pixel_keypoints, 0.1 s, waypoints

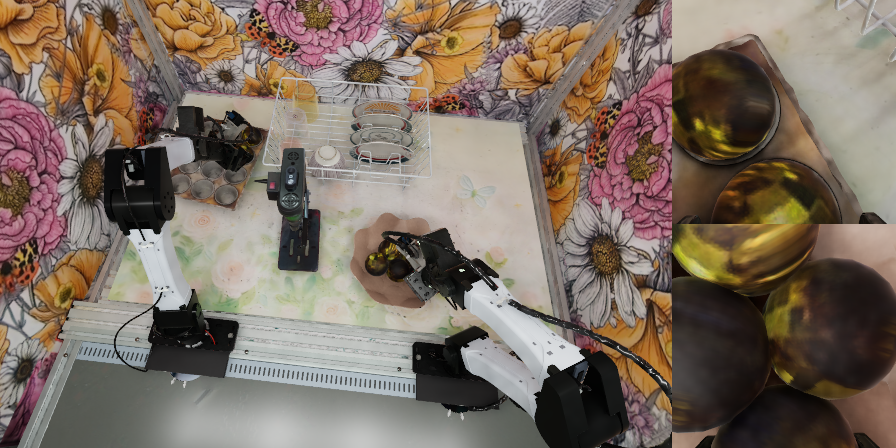R 210 124 895, -7 9 99, 77 -62 12, 59. L -275 -211 1052, 46 -15 88, 75 59 -29, 68. Camera 895, 2 -46 -89

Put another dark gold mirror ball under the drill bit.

R602580500574590500596562499 L374390500416404500395380500
